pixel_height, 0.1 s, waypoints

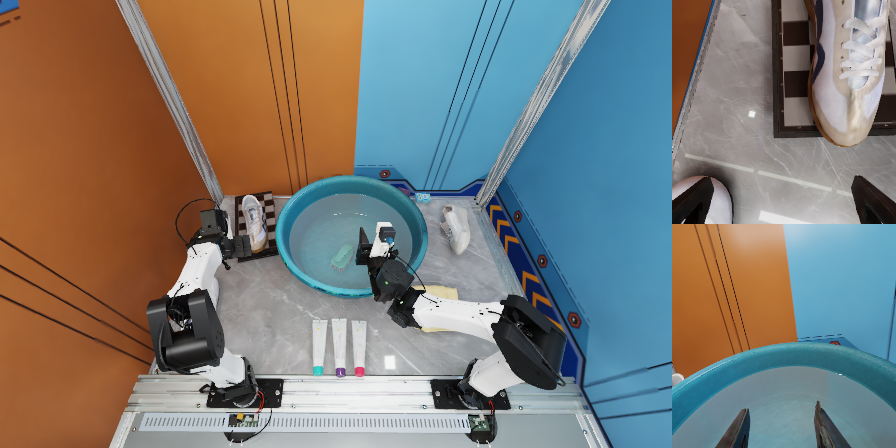R 95 609 476, -11 -8 99, 98 15 12, 45. L -345 753 515, -14 84 53, 98 3 21, 95. Camera 882, 0 77 64, 100 0 0

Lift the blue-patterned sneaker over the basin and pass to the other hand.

R370231274500500501501 L241232151535497506501
